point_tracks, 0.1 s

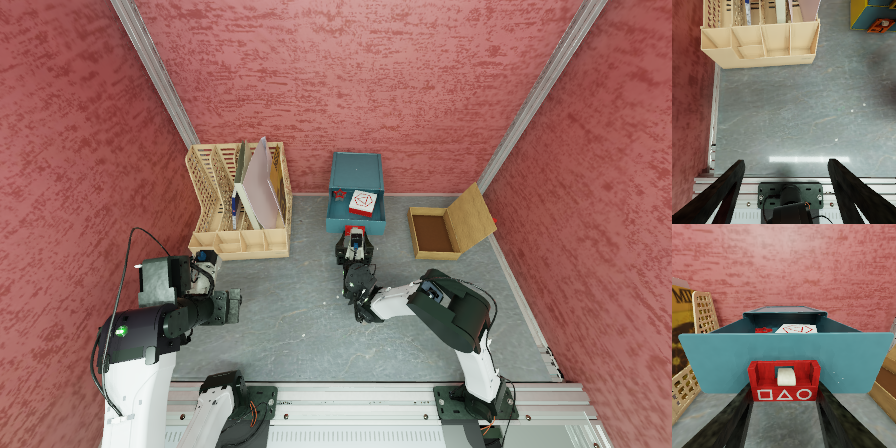R 58 36 787, 6 -82 56, 100 4 -4, 59. L -268 177 579, -1 14 99, 100 0 1, 88. Camera 799, 1 -63 -78
0: (353.9, 271.3, 0.719)
1: (341.8, 235.1, 0.788)
2: (367.2, 236.2, 0.786)
10: (190.2, 311.7, 0.460)
11: (243.3, 300.9, 0.579)
12: (196.3, 301.0, 0.578)

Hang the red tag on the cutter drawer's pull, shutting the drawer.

0: (353.6, 261.5, 0.741)
1: (347.2, 227.8, 0.810)
2: (359.1, 227.9, 0.809)
10: (190.2, 311.7, 0.460)
11: (243.4, 301.0, 0.579)
12: (196.2, 301.1, 0.578)
